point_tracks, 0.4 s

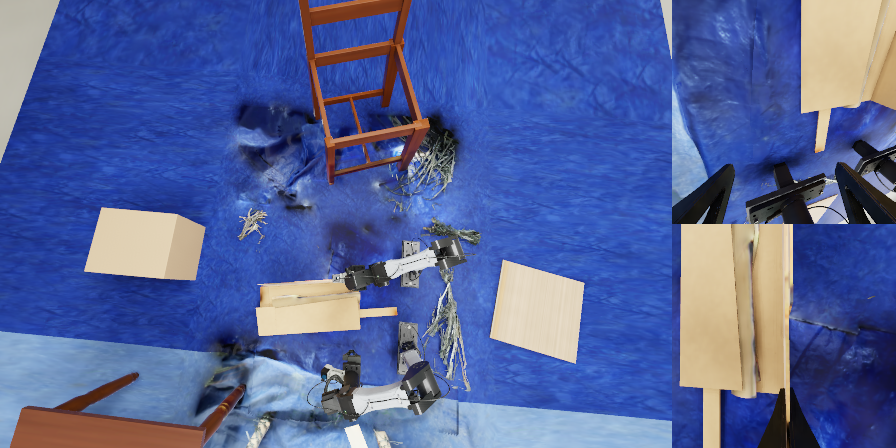R 53 238 1237, -45 24 86, -6 -97 24, 3. L 61 552 1147, 6 -15 99, 0 -99 -15, 92. Camera 1403, 0 -21 -98
0: (363.3, 277.2, 1.134)
1: (348.5, 282.1, 1.234)
2: (348.2, 276.6, 1.240)
10: (351.3, 383.5, 1.028)
11: (351.6, 349.7, 1.139)
12: (351.2, 375.4, 1.155)

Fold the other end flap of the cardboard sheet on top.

0: (363.6, 286.0, 1.159)
1: (350.0, 279.1, 1.268)
2: (350.0, 274.7, 1.265)
10: (350.8, 390.9, 1.013)
11: (349.9, 357.6, 1.129)
12: (349.5, 385.3, 1.136)
